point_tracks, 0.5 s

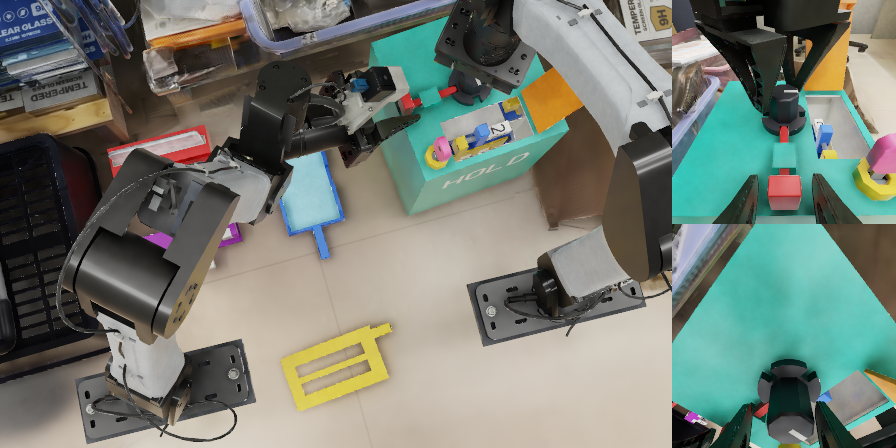R 165 -184 919, -1 14 99, 90 43 -6, 46. L 83 -144 931, 90 -27 33, 34 93 -16, 40. Camera 1157, 0 -17 -99
0: (495.5, 29.9, 0.801)
1: (449.0, 57.9, 0.921)
2: (499.6, 81.0, 0.917)
10: (314.0, 127.7, 0.891)
11: (413.3, 127.2, 0.926)
12: (395.7, 82.3, 0.936)

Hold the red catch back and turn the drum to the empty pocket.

0: (493.9, 34.2, 0.807)
1: (448.7, 64.7, 0.928)
2: (499.9, 86.9, 0.923)
10: (313.9, 127.7, 0.892)
11: (413.1, 126.8, 0.927)
12: (395.2, 82.1, 0.937)
